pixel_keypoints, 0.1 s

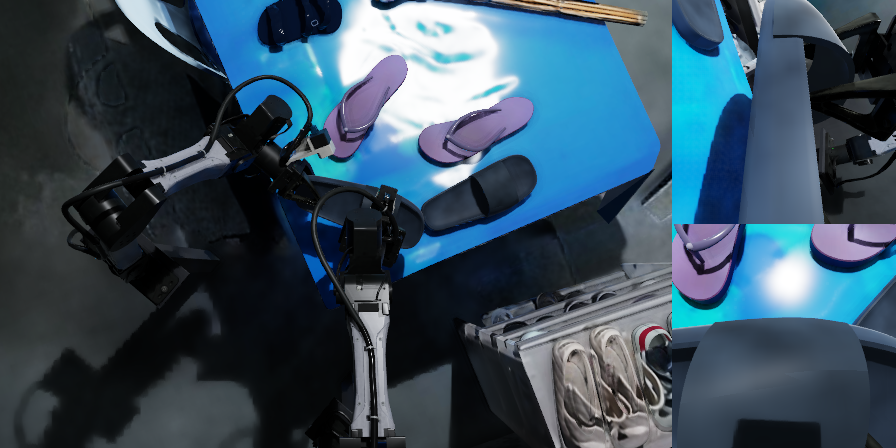R 74 -2 1180, 18 -45 88, 95 31 -4, 66. L -35 -49 1208, 75 63 20, -15 45 -88, 22. Camera 1331, 0 -7 -100

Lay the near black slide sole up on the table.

R527566512518494500557514500 L434402486482463503484454485
